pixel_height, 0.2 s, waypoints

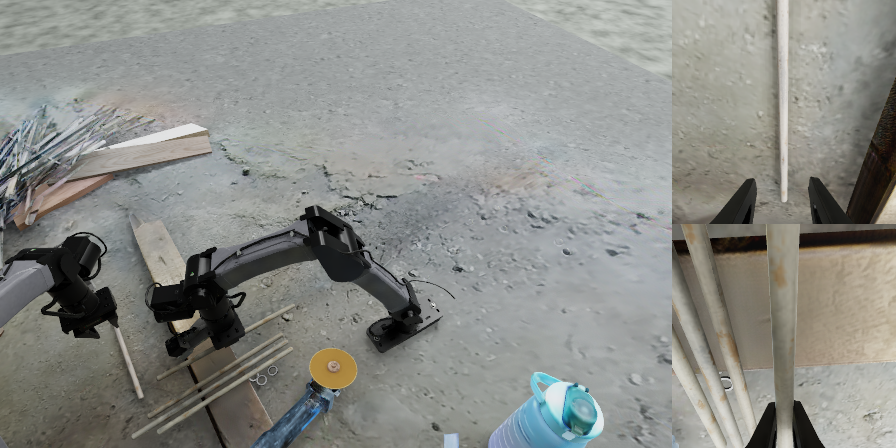R -240 801 373, -1 100 1, -54 -1 84, 12. L -528 797 396, 1 100 -2, 81 0 59, 40. Camera 902, 0 74 67, 100 0 0

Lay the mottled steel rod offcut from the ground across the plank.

R221344116499500501488 L105328105501499500501
